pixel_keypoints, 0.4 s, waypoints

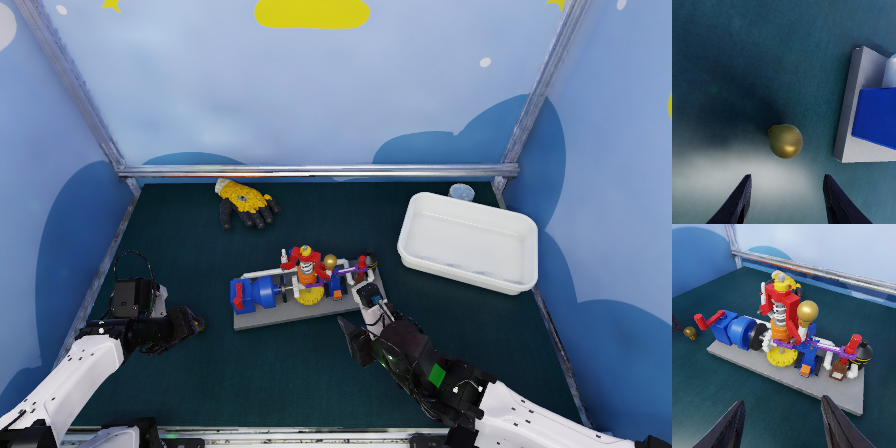R 37 174 742, -52 -36 78, 83 -42 36, 54. L -335 238 871, 25 20 95, 85 -51 -11, 52. Camera 883, 0 -64 -77

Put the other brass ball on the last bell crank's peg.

R558691500502649499535619502 L332657545376635545349662540
